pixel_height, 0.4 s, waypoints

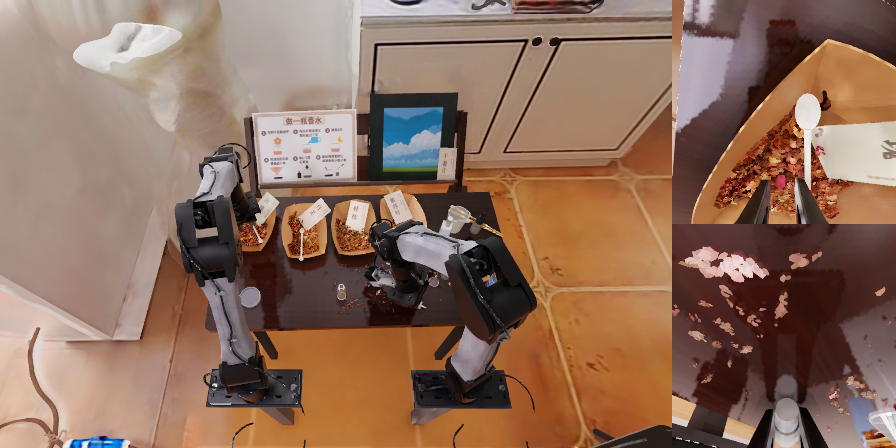R 176 924 351, 27 95 -15, 48 1 88, 18. L -263 908 564, 1 100 0, 92 -1 40, 20. Camera 940, -2 85 53, 100 2 0

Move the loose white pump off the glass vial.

R414303013498500499497 L246227025501500500499
